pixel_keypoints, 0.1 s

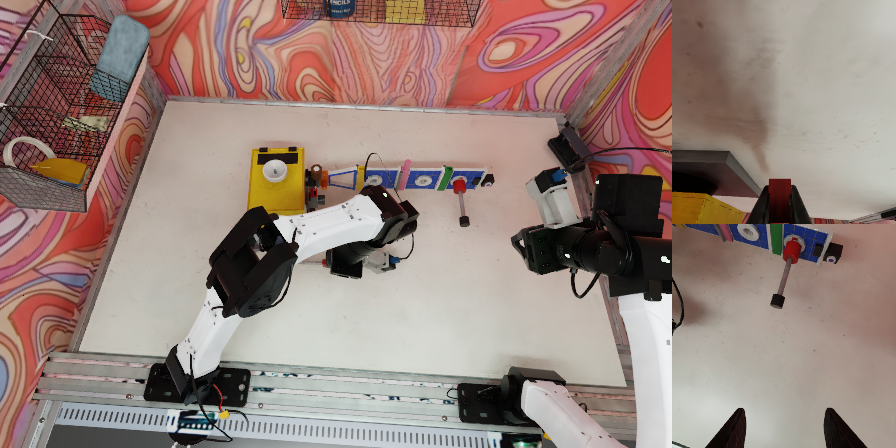R 322 24 671, -15 -8 99, 96 -24 12, 46. L -12 83 869, -42 35 84, -6 91 -42, 12. Camera 853, 0 -48 -88

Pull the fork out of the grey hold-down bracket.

R746537500673530499711515500 L517542515490578508490562507
